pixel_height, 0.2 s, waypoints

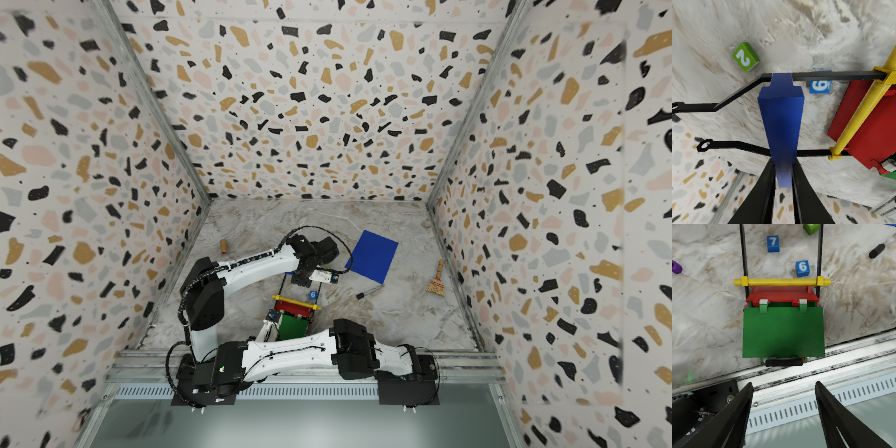R -153 754 168, 12 86 49, 97 0 -23, 64. L -89 755 399, -15 94 31, -21 28 -94, 17. Camera 872, 3 76 64, 100 -4 0

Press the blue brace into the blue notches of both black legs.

R274346119500500500501 L303273113504500504483
